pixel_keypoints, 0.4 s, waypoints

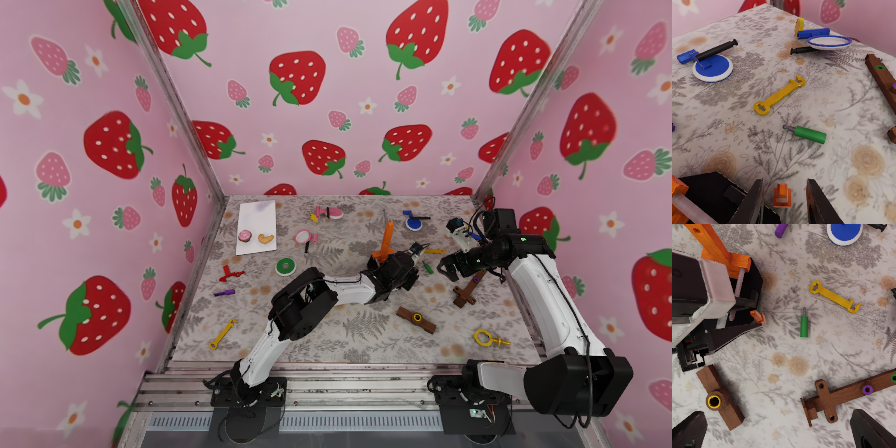R 341 111 785, -22 25 94, 89 -33 30, 96. L 256 143 919, 64 -15 75, 68 56 -47, 30. Camera 886, -1 -63 -78

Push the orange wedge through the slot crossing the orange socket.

R647548500602569500632546500 L558577512580568513570557508
